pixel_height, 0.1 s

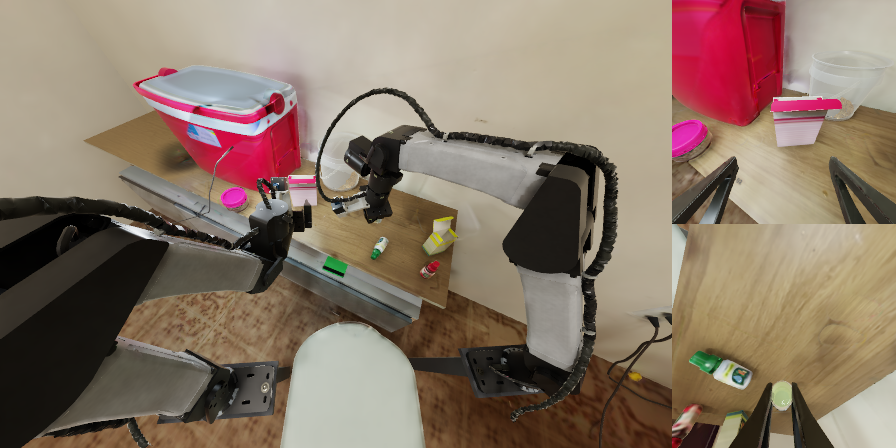R 111 440 343, 1 100 8, -15 -8 99, 20. L -122 403 361, -1 27 96, 100 2 1, 93. Camera 511, 2 81 58, 100 -3 0

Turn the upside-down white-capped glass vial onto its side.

R372222059498476478496 L290203108500500500499
